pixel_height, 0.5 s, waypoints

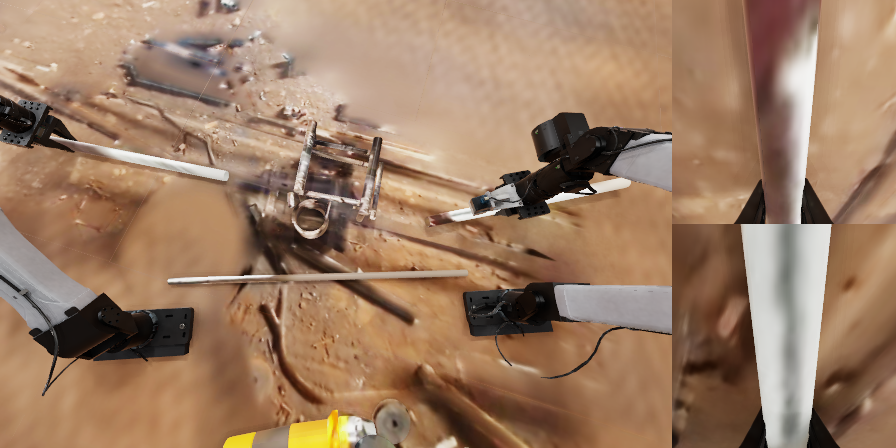R 417 529 175, 0 100 -6, -20 6 98, 26. L -654 535 333, 2 100 4, 20 -4 98, 25. Camera 554, 3 97 24, 100 -3 0

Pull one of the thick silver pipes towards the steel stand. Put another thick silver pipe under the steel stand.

R477199045506539494474 L083136063500502504475
